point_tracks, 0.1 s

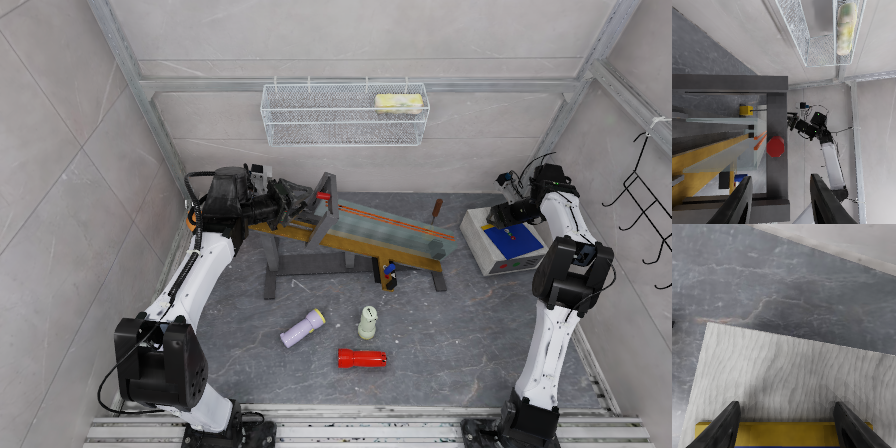R 492 -21 1041, -18 17 97, 94 -25 22, 68. L -72 -59 789, 77 -24 59, 35 -61 -71, 44. Camera 896, 0 -63 -77
0: (527.7, 208.7, 0.924)
1: (486.8, 220.8, 1.031)
2: (511.4, 213.5, 1.050)
10: (257.1, 209.4, 0.719)
11: (308.8, 188.6, 0.767)
12: (300.7, 207.1, 0.812)

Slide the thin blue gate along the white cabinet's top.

0: (525.0, 213.5, 0.933)
1: (485.0, 228.3, 1.036)
2: (509.2, 220.8, 1.058)
10: (257.2, 209.4, 0.719)
11: (308.9, 188.6, 0.767)
12: (300.7, 207.2, 0.812)
